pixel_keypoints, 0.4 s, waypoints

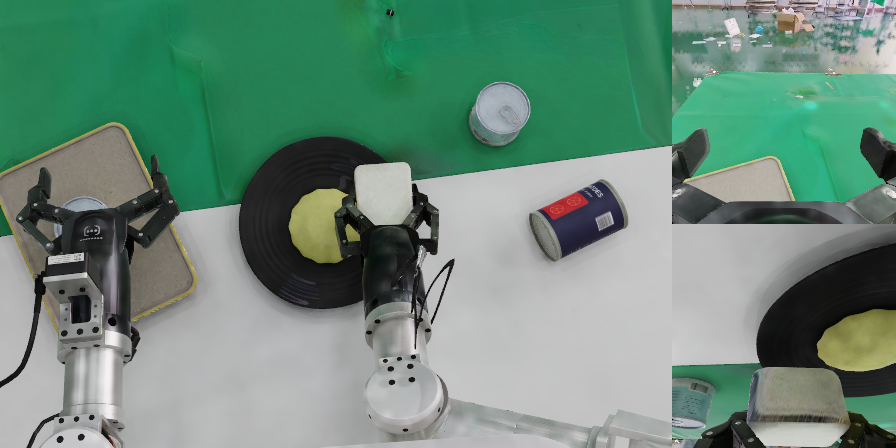R 62 -43 1150, -2 -66 75, -100 4 0, 75. L -272 -82 1015, -10 -87 48, 99 -11 1, 119. Camera 1196, 0 -19 -98

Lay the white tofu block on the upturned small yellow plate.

R520565501536463501476479500
